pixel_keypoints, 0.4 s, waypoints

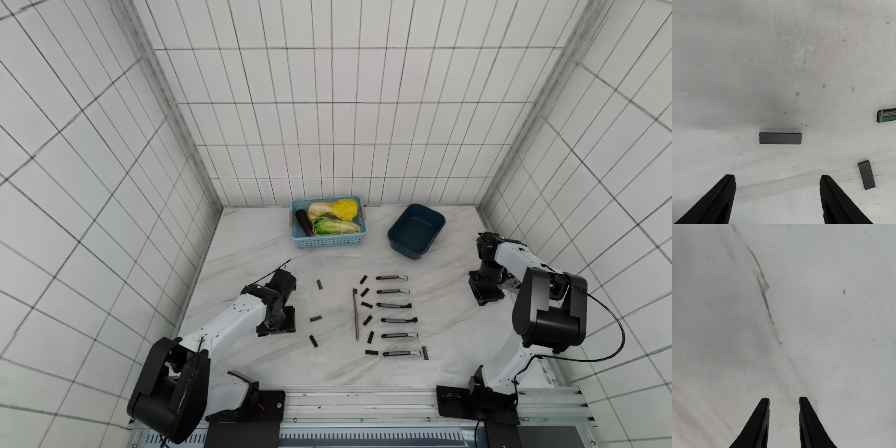R 463 243 896, 15 74 66, 5 66 -75, 22. L -167 312 840, 0 57 82, 99 -10 6, 57. Camera 892, -1 -65 -76

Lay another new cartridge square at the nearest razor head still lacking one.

R651579500641606496645619504 L440635555460655543435660543
